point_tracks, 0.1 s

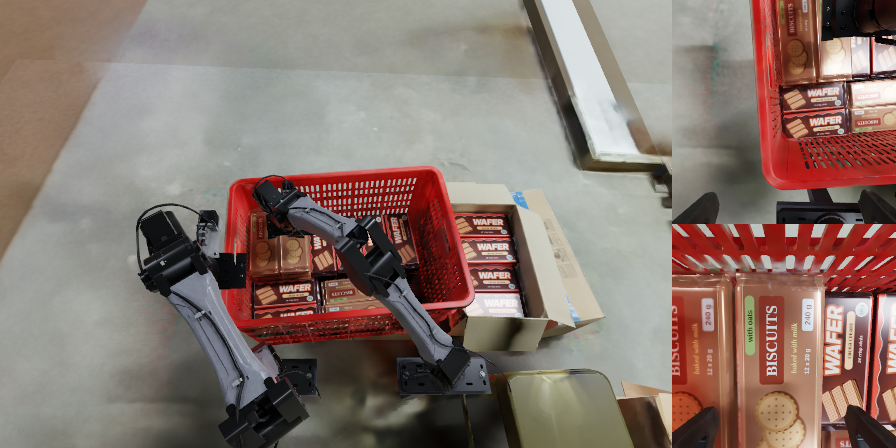R -127 10 1077, -5 14 99, 99 -8 6, 83. L -241 97 765, 0 13 99, 100 -3 1, 92. Camera 1480, 0 -48 -88
0: (289.1, 221.0, 0.958)
1: (274.7, 228.8, 1.074)
2: (310.0, 225.9, 1.080)
10: (198.4, 271.2, 0.646)
11: (246.8, 270.3, 0.766)
12: (192.6, 271.9, 0.765)

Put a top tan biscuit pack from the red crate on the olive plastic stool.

0: (289.0, 224.5, 0.973)
1: (276.0, 232.6, 1.089)
2: (310.6, 229.6, 1.093)
10: (198.4, 271.2, 0.647)
11: (246.8, 270.3, 0.766)
12: (192.6, 271.9, 0.765)
